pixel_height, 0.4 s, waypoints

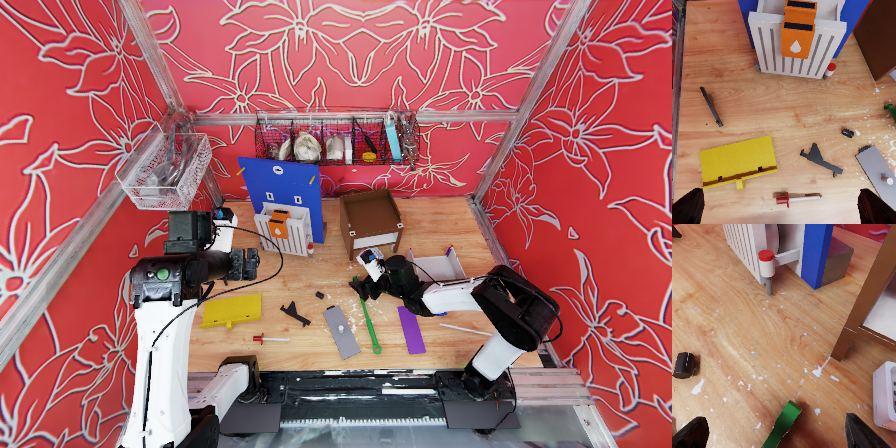R 72 781 461, -66 50 56, 65 2 76, 84. L -240 532 358, 5 78 63, 100 0 -7, 93. Camera 862, -1 75 66, 100 1 0

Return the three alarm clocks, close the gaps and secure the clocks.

R383263039503529499501
